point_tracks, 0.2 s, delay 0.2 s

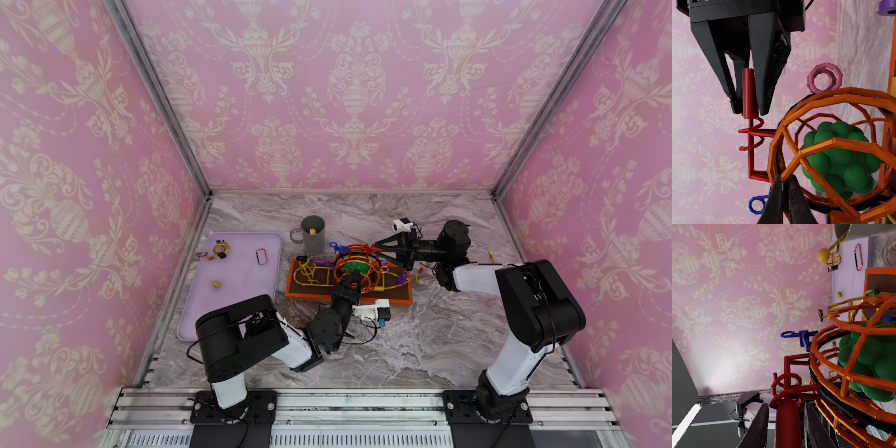R 116 64 799, -100 -5 4, -1 75 67, 26. L 51 133 794, 38 -75 53, 1 58 81, 5. Camera 882, 0 -63 -78
0: (426.5, 250.7, 0.794)
1: (381.1, 242.2, 0.784)
2: (379.3, 254.3, 0.815)
10: (338.3, 317.4, 0.729)
11: (355.5, 277.2, 0.804)
12: (355.9, 272.9, 0.784)

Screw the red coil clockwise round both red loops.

0: (426.5, 251.8, 0.794)
1: (381.0, 250.2, 0.776)
2: (379.4, 248.0, 0.822)
10: (338.3, 317.5, 0.730)
11: (355.5, 276.9, 0.802)
12: (355.9, 273.4, 0.786)
